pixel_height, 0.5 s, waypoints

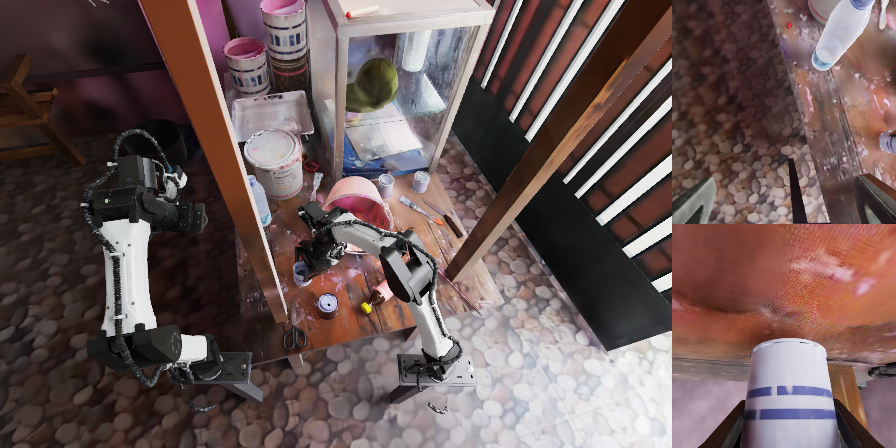R -86 911 434, -49 82 -29, 49 -2 -87, 54. L -359 669 456, 3 88 48, 100 -1 -4, 94. Camera 973, 1 83 56, 100 -2 0

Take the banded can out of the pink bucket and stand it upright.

R303274048500500500459 L185220304500500500501
